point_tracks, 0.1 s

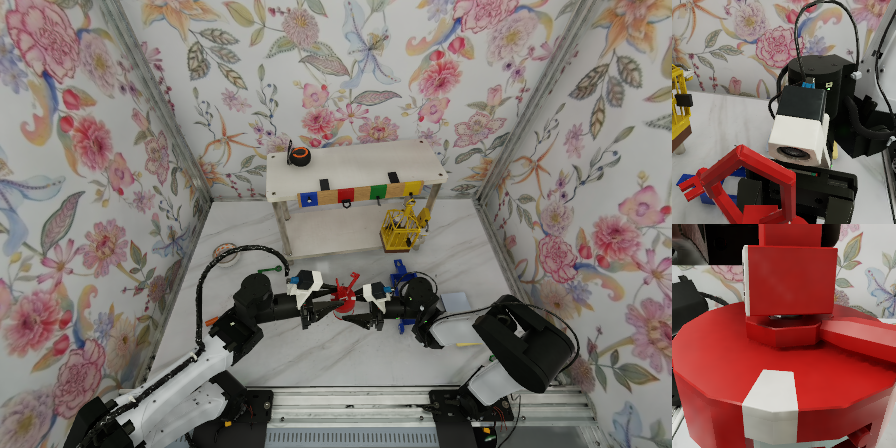R 27 214 738, -100 1 2, 1 -77 64, 51. L 2 167 664, 97 -12 19, 22 74 -64, 35. Camera 878, -1 -64 -77
0: (393.5, 307.1, 0.735)
1: (346.9, 321.0, 0.716)
2: (346.4, 294.5, 0.761)
10: (284.5, 305.4, 0.641)
11: (339.5, 307.4, 0.646)
12: (334.3, 286.0, 0.682)

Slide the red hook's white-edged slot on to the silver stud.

0: (393.3, 307.7, 0.736)
1: (346.7, 314.5, 0.728)
2: (346.3, 302.8, 0.748)
10: (276.8, 307.1, 0.637)
11: (332.3, 308.6, 0.643)
12: (327.1, 286.7, 0.678)
